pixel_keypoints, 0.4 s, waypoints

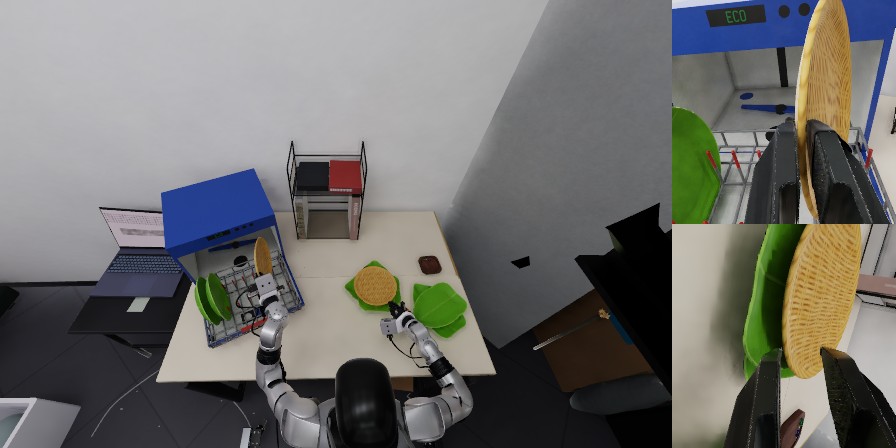R 209 314 1000, -34 -20 92, -24 -93 -29, 23. L -256 171 873, -51 -60 63, 86 -32 40, 6. Camera 1051, 1 -65 -76

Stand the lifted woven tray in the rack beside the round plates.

R575647493557634496554615496 L415634473393594440389599440
